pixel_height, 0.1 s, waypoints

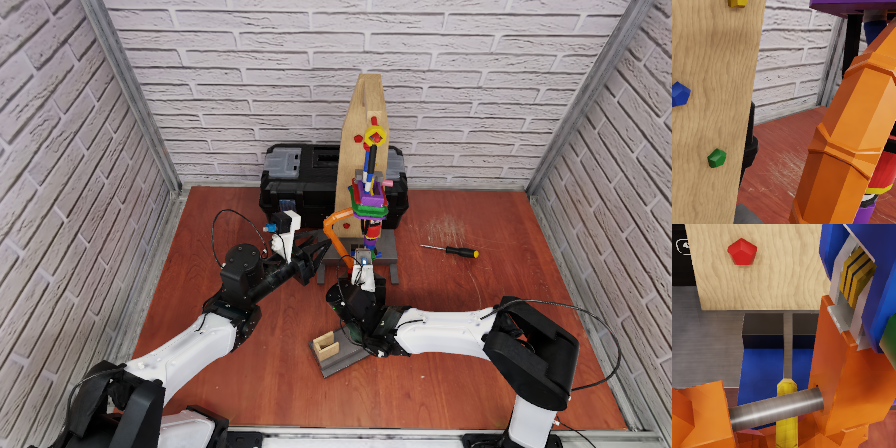R 66 769 464, 1 41 91, 100 -1 -1, 59. L -27 626 463, 73 2 68, 67 -22 -71, 39. Camera 887, 1 78 63, 100 -1 0

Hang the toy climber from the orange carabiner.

R360276118500501500459 L300233334493517471501
